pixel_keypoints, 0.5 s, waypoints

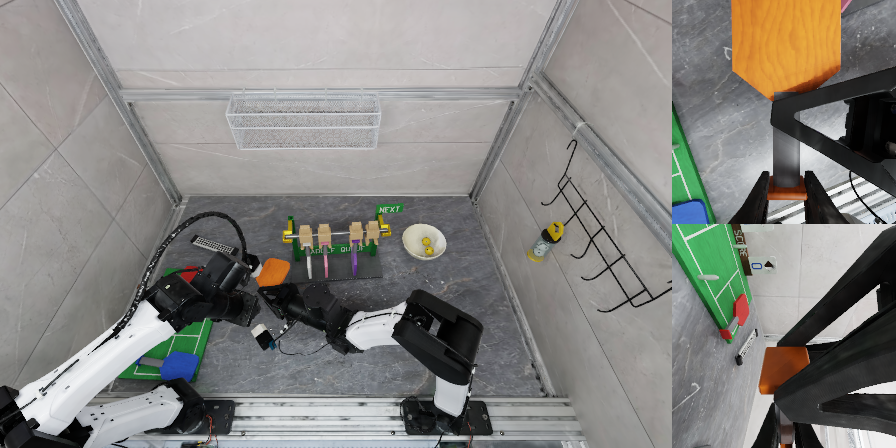R -181 173 790, -89 -25 37, -12 -67 -73, 12. L -202 201 754, 25 31 92, 93 19 -31, 25. Camera 890, 0 -64 -77

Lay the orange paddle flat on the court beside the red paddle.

R469628500431611510425595489 L387620500419627505412624495
